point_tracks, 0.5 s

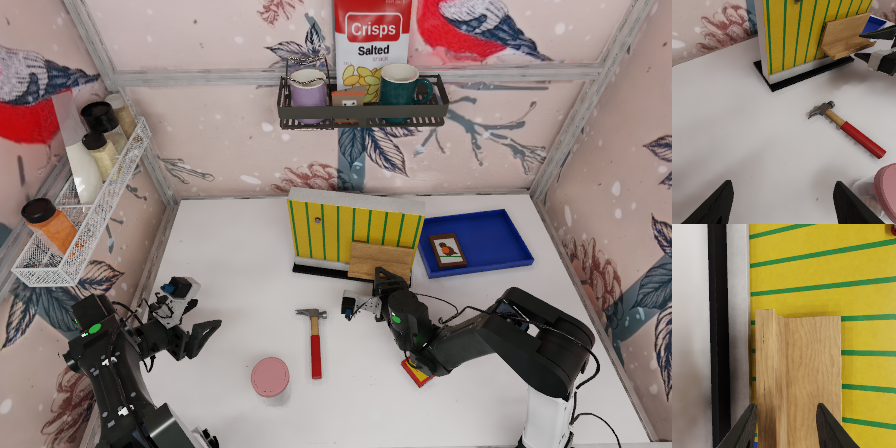R 101 127 921, -26 -55 79, 6 -83 -56, 43. L -262 180 773, 55 -18 81, 78 46 -42, 72. Camera 888, -1 -65 -76
0: (398.2, 315.3, 0.825)
1: (377.0, 287.7, 0.938)
2: (380.1, 267.6, 0.903)
10: (146.9, 340.0, 0.675)
11: (219.1, 327.7, 0.754)
12: (189.9, 301.8, 0.793)

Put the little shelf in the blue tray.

0: (397.4, 315.3, 0.840)
1: (376.8, 289.4, 0.954)
2: (379.3, 269.5, 0.920)
10: (146.9, 340.0, 0.675)
11: (219.2, 327.8, 0.754)
12: (189.8, 301.7, 0.793)
